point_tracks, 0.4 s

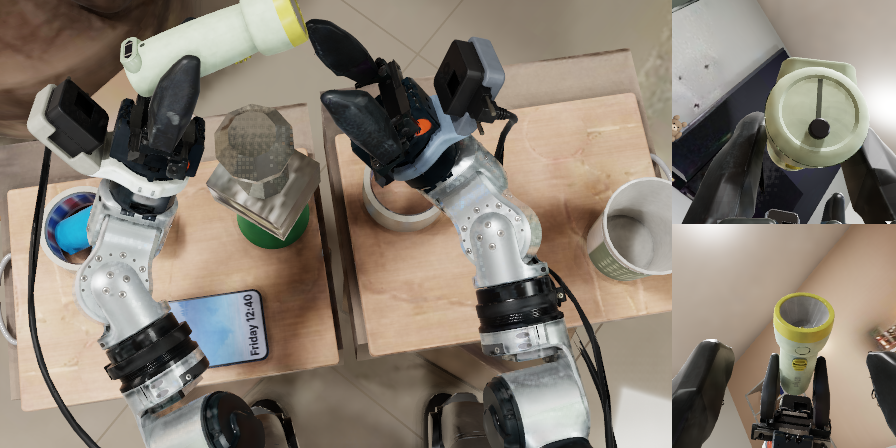R -5 -111 597, -61 -51 -61, -12 -70 70, 75. L -99 -117 577, 36 -74 -56, 10 63 -77, 36. Camera 920, 0 -24 -97
0: (424.6, 159.2, 0.670)
1: (336.8, 104.3, 0.563)
2: (320.7, 25.5, 0.630)
10: (144.3, 187.3, 0.645)
11: (185.5, 69.3, 0.556)
12: (188.0, 28.9, 0.599)

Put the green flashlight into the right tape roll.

0: (412.4, 150.3, 0.663)
1: (323.0, 92.6, 0.556)
2: (307.0, 14.3, 0.623)
10: (145.8, 187.1, 0.645)
11: (188.0, 56.0, 0.569)
12: (188.9, 41.5, 0.584)
